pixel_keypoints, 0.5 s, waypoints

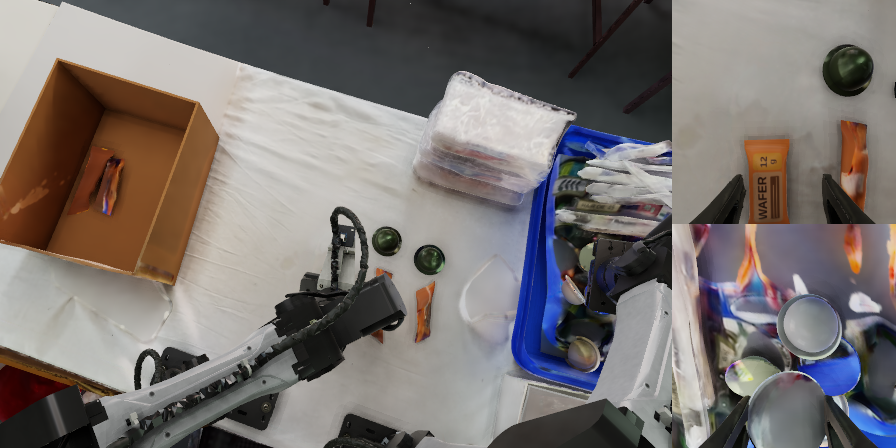R 415 81 686, 34 10 93, -16 99 -4, 51. L 5 97 713, 11 -20 97, 98 16 -7, 56. Camera 775, 0 -23 -97

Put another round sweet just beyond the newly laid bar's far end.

R798581452779545459772610461 L488639477520599484471587480
